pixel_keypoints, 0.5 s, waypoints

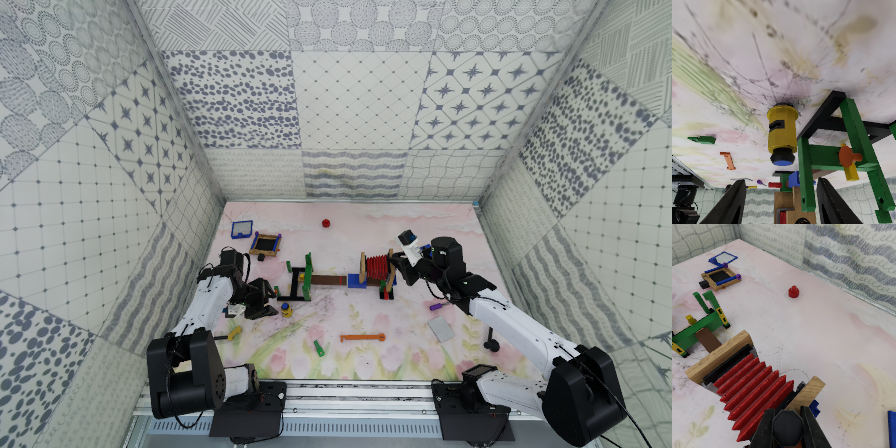R 180 104 822, -58 -17 79, 73 -53 42, 17. L -194 247 836, 48 45 75, -23 -76 60, 51. Camera 906, 0 -62 -78

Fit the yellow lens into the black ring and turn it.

R593573494557557500562551491 L409605500436606496439634503
